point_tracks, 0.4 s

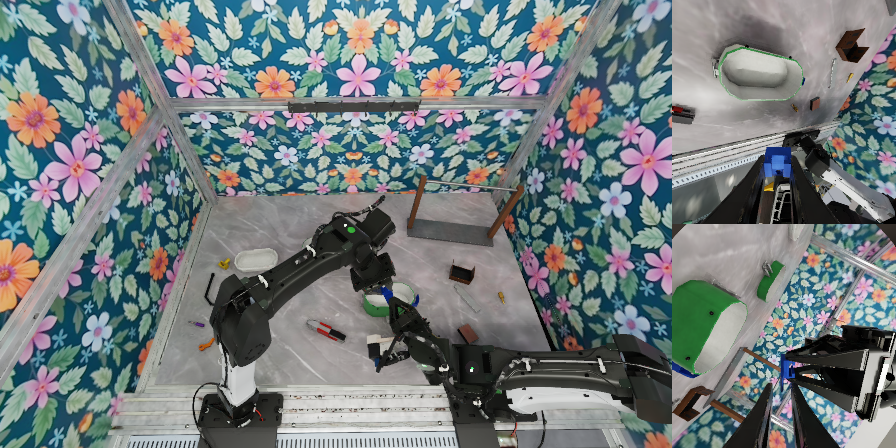R 145 193 738, -33 -55 77, -50 -59 -63, 20. L 124 162 759, 48 61 63, 87 -44 -24, 24. Camera 888, -1 -63 -78
0: (422.1, 345.4, 0.646)
1: (398.2, 306.6, 0.750)
2: (392.1, 299.6, 0.725)
10: (364.9, 263.4, 0.684)
11: (393.1, 285.3, 0.754)
12: (377.4, 292.0, 0.765)

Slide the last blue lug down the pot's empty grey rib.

0: (418.6, 341.5, 0.653)
1: (394.0, 304.1, 0.758)
2: (388.2, 297.3, 0.733)
10: (364.9, 263.4, 0.684)
11: (388.8, 287.1, 0.757)
12: (381.6, 290.1, 0.762)
